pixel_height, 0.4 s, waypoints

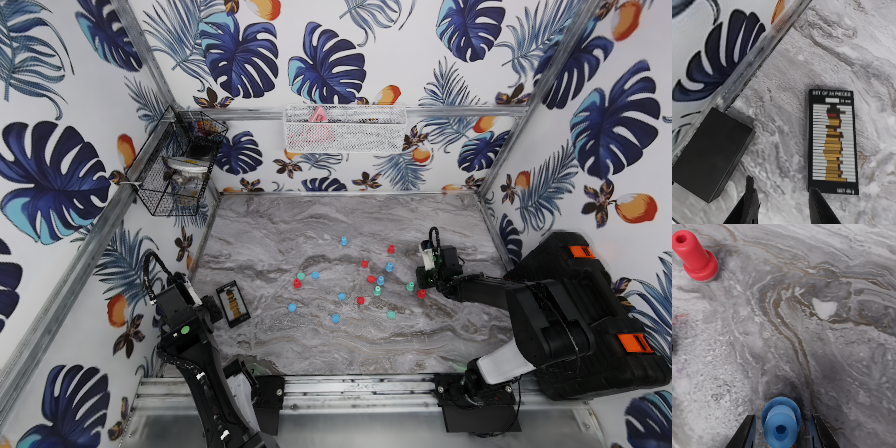R 291 850 469, -12 79 60, 98 -1 21, 32. L -368 727 288, -36 77 53, 83 0 57, 33. Camera 884, 0 78 63, 100 1 0

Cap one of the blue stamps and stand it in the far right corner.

R422271035503499501501 L200310157500500500501
